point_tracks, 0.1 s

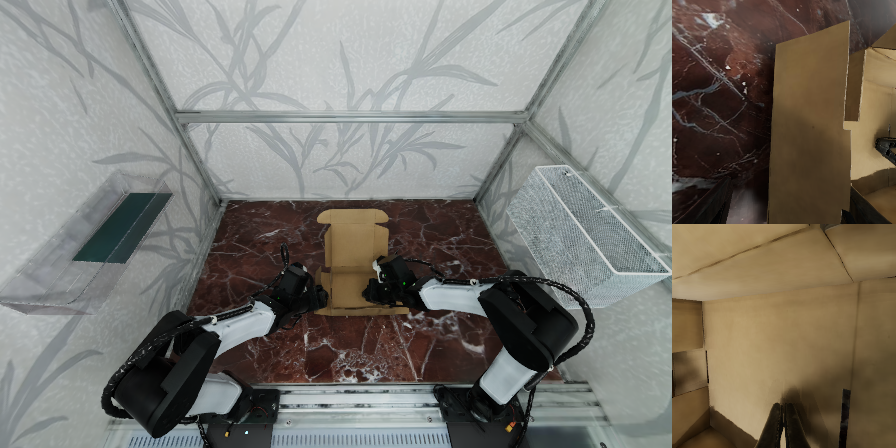R 98 232 824, -54 29 79, 83 34 44, 0. L -65 237 797, 39 15 91, 88 -36 -32, 73. Camera 798, 0 -64 -77
0: (391.7, 291.5, 0.729)
1: (363.3, 293.7, 0.819)
2: (368.0, 295.0, 0.828)
10: (295.3, 303.4, 0.688)
11: (328.3, 294.4, 0.782)
12: (303.5, 302.0, 0.812)

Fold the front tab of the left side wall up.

0: (393.1, 295.8, 0.735)
1: (366.9, 299.7, 0.828)
2: (371.8, 301.1, 0.835)
10: (298.8, 303.2, 0.689)
11: (335.8, 292.1, 0.767)
12: (313.2, 300.2, 0.812)
